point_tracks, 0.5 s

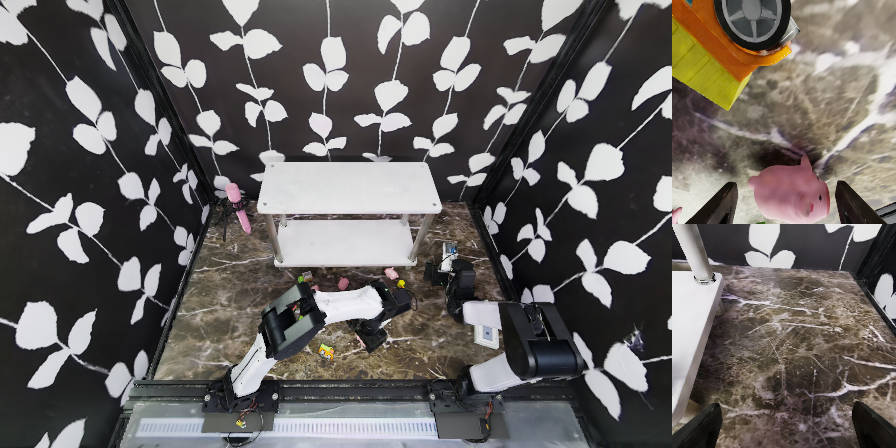R 361 133 959, 9 -40 91, 100 1 -9, 92. L 79 348 855, -13 68 72, 59 64 -50, 68. Camera 906, 1 -63 -78
0: (451.6, 283.7, 0.849)
1: (424.8, 262.6, 0.964)
2: (458.5, 263.3, 0.953)
10: (370.3, 320.9, 0.768)
11: (371.3, 350.4, 0.833)
12: (352.8, 326.1, 0.877)

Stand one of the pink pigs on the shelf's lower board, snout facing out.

10: (370.7, 321.3, 0.771)
11: (371.3, 349.5, 0.837)
12: (354.3, 327.5, 0.877)
